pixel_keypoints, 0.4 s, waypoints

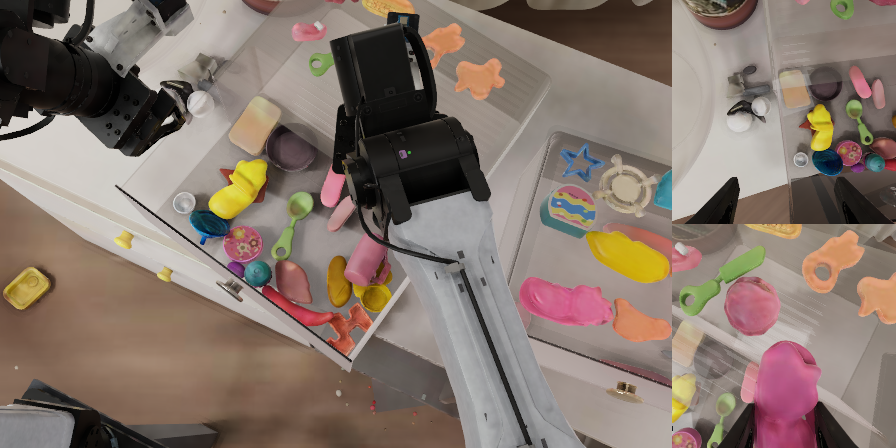R 55 -96 673, 6 -25 97, 99 11 -3, 42. L -188 -125 646, 30 -4 95, 72 66 -20, 70. Camera 779, 0 -30 -96

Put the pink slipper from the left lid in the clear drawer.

R553385469540352471559355474 L234285500348359499286273501
